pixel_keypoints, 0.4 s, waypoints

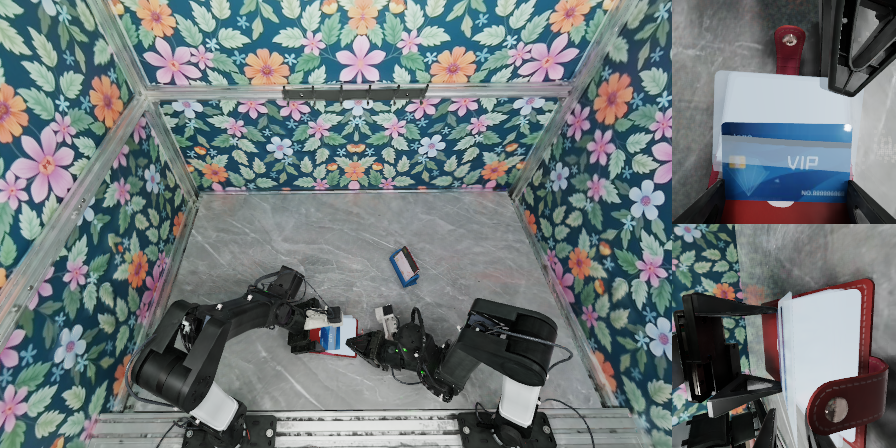R 42 304 861, -86 -2 51, 39 62 68, 21. L -40 285 894, 59 50 63, -1 79 -62, 84. Camera 907, -1 -62 -78

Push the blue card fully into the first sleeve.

R562694500516677509519682492 L454640501484691503486637498
